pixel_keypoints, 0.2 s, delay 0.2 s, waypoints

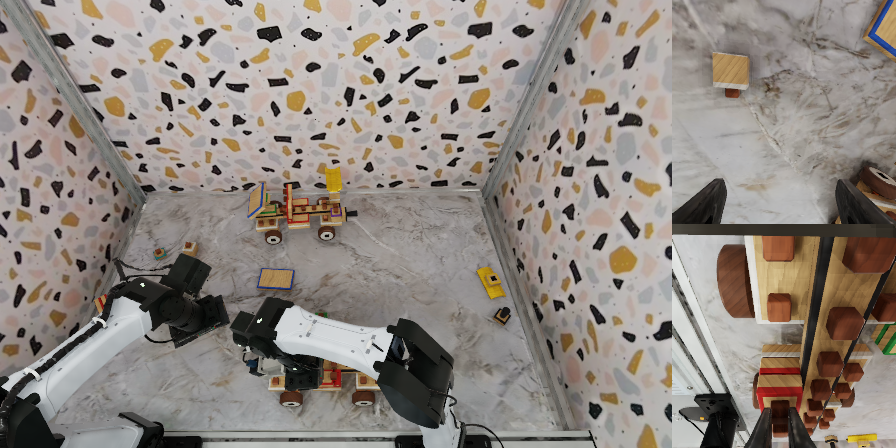R -40 315 779, 28 61 74, 0 -77 64, 13. L -287 234 849, 12 44 89, 90 -42 8, 76. Camera 907, -3 -63 -77

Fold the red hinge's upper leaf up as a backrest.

R465692493482730502482716491 L350635500397637501355667500
